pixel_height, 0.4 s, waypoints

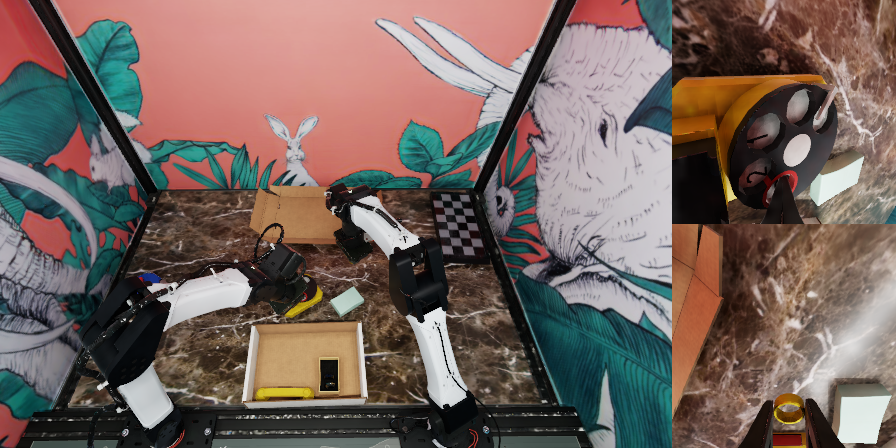R 52 801 541, 5 100 4, 52 1 -86, 21. L -90 820 432, 33 88 33, 73 -46 51, 0. Camera 870, 0 77 64, 100 0 0

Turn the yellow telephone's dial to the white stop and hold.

R353258068500500500494 L290293053504502494500
